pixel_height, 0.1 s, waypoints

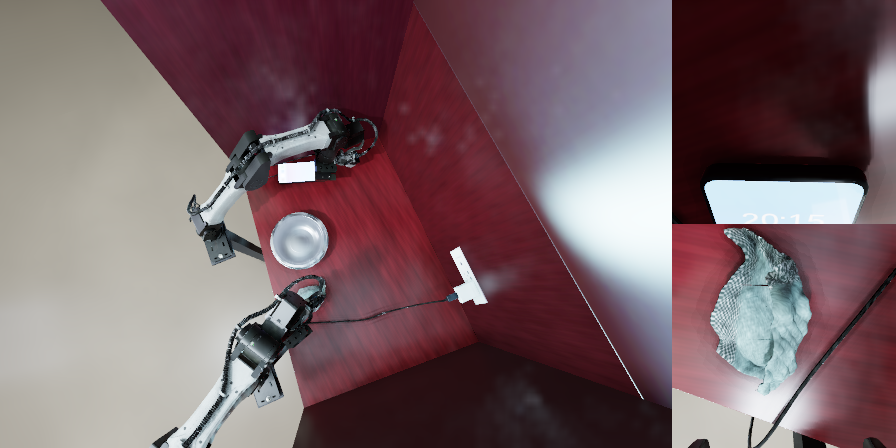R -111 880 -66, 20 97 15, 64 -1 -77, 66. L -56 988 421, -22 98 0, 8 2 -100, 93. Camera 1025, 0 98 22, 100 0 0

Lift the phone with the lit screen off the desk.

R297317145501499500499 L320169019502501500501
